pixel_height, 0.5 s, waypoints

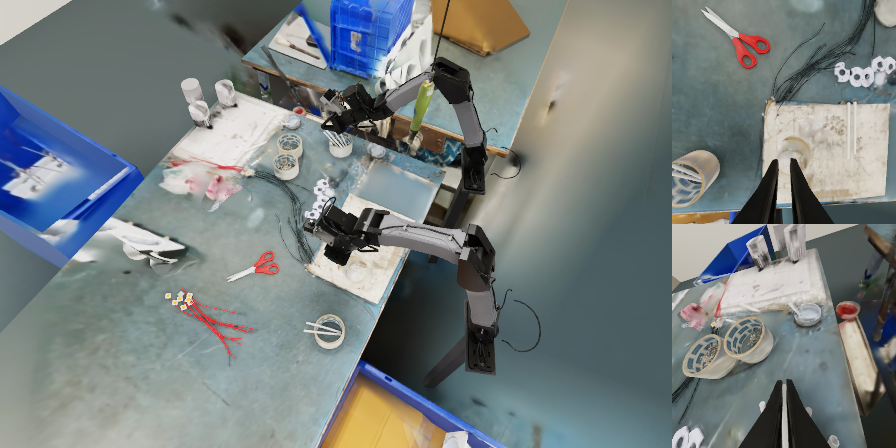R -40 1073 1087, -81 55 20, 39 26 88, 6. L -8 1011 536, -33 91 27, 42 -11 90, 14. Camera 1161, 0 85 52, 100 0 0

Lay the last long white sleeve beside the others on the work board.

R332103180494503493496 L332250150500500500499
